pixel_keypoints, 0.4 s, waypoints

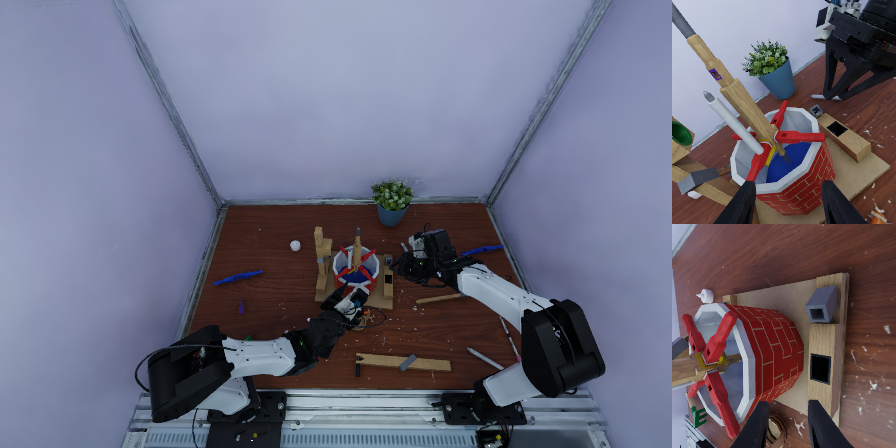R 188 140 881, -51 16 85, 80 45 39, 31. L 47 188 793, 46 -55 70, 78 63 -1, 50. Camera 895, -3 -64 -77

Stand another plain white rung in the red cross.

R594556547563553555574553549 L501657490524614508502590491
